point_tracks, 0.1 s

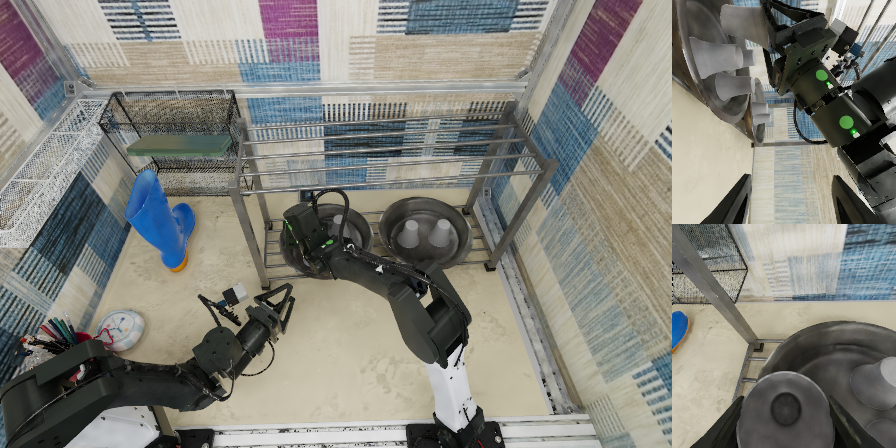R -93 2 930, -27 -30 92, 96 -5 26, 60. L -106 156 777, 57 -65 50, 2 -60 -80, 59. Camera 885, -1 -63 -78
0: (309.7, 240.6, 0.820)
1: (285.2, 225.7, 0.919)
2: (315.6, 224.1, 0.940)
10: (249.9, 340.5, 0.717)
11: (285.8, 287.2, 0.746)
12: (289.2, 303.2, 0.809)

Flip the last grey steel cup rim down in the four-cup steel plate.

0: (312.9, 242.1, 0.768)
1: (282.6, 220.1, 0.853)
2: (311.1, 222.3, 0.885)
10: (249.8, 340.5, 0.717)
11: (285.8, 287.3, 0.746)
12: (289.2, 303.2, 0.808)
